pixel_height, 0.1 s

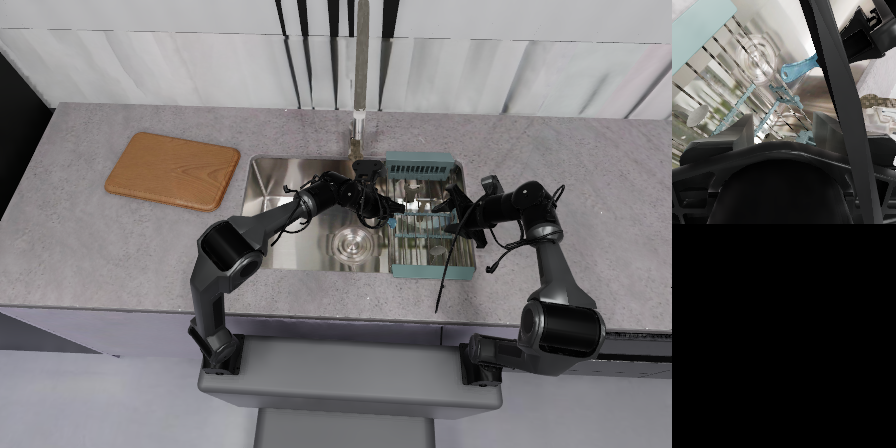R 242 815 464, -58 74 34, -52 -66 54, 50. L 113 861 509, 52 83 22, -83 42 37, 25. Camera 1177, -1 87 48, 100 1 0

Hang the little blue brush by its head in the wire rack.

R458216354514494476504 L396211322511497507475
